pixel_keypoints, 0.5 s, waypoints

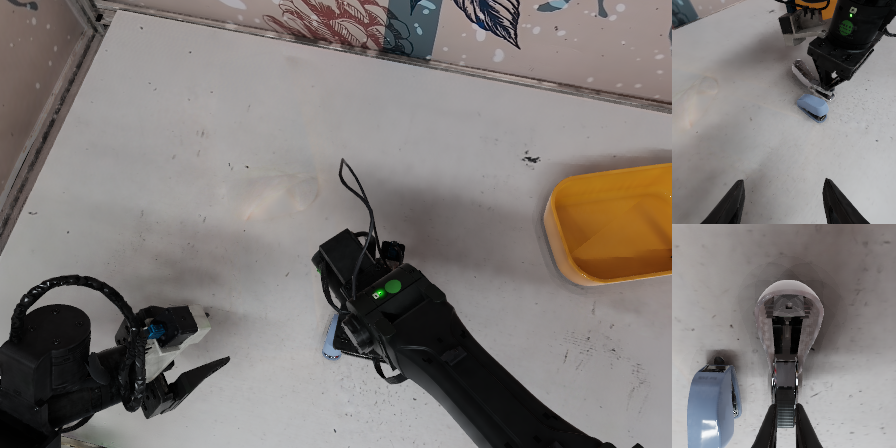R 53 157 715, 1 33 95, 98 20 -8, 15. L -153 140 624, 72 -17 67, 48 82 -30, 58. Camera 760, 0 -36 -93

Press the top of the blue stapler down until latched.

R545652490525666492553675491 L271731499385716500361634498
